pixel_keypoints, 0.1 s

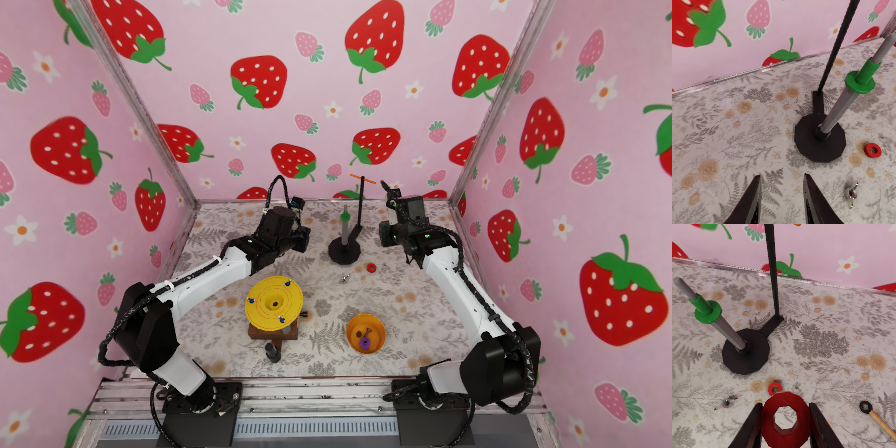R 156 12 818, -14 -12 98, 98 -15 12, 34. L -101 19 860, 32 -22 92, 92 28 -26, 31. Camera 898, -1 -64 -77

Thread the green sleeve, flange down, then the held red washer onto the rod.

R558503504538497505552494503 L436531480466517482448509484
